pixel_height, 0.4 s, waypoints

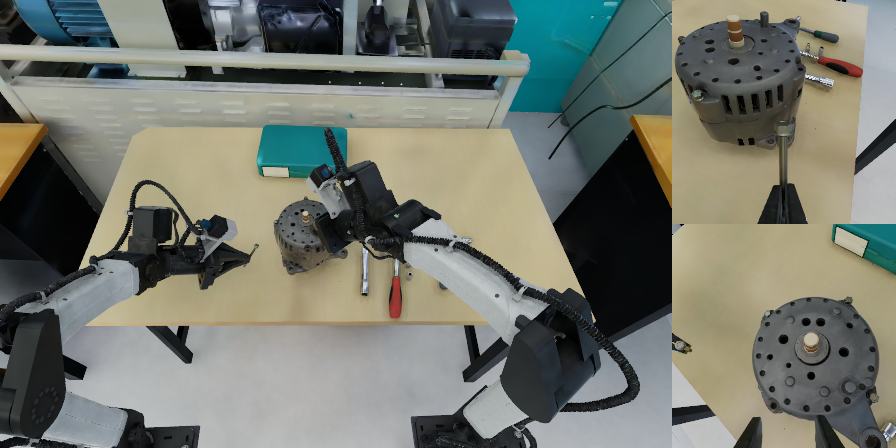R -18 639 437, -55 71 45, 73 15 66, 31. L -176 707 402, 86 42 28, 34 -7 -94, 3. Camera 844, 2 82 57, 100 -2 0

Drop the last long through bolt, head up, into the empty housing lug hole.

R272238206498473532501 L253249161510510485497
